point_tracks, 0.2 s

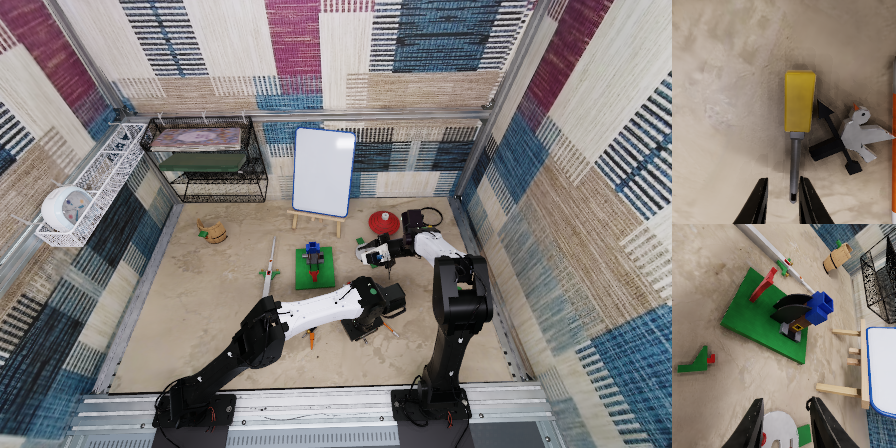R 87 97 940, -85 20 49, -24 -97 -1, 30. L 69 318 866, -3 62 78, 89 -34 30, 23. Camera 902, -1 -62 -78
0: (399.2, 248.4, 0.881)
1: (365.3, 262.2, 0.940)
2: (361.5, 246.9, 0.940)
10: (363.6, 316.9, 0.772)
11: (365.7, 328.8, 0.873)
12: (352.9, 335.4, 0.859)

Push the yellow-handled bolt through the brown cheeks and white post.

0: (399.2, 248.4, 0.881)
1: (365.3, 262.2, 0.941)
2: (361.5, 246.9, 0.940)
10: (363.8, 316.2, 0.780)
11: (367.1, 327.2, 0.882)
12: (354.8, 334.0, 0.870)
